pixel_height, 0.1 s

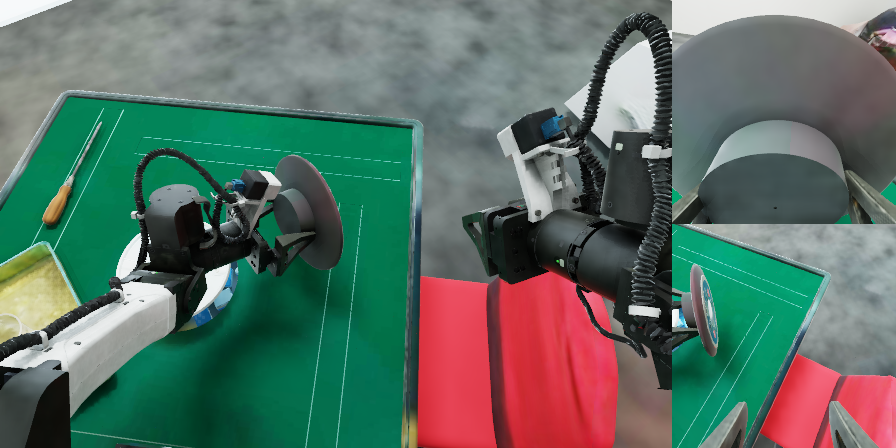R 177 389 217, -25 71 66, 94 2 33, 57. L -69 552 302, 79 32 53, 59 -15 -79, 87. Camera 698, 0 88 47, 100 0 0

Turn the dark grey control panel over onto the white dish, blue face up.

R474202315510490503499 L292197207528509485458
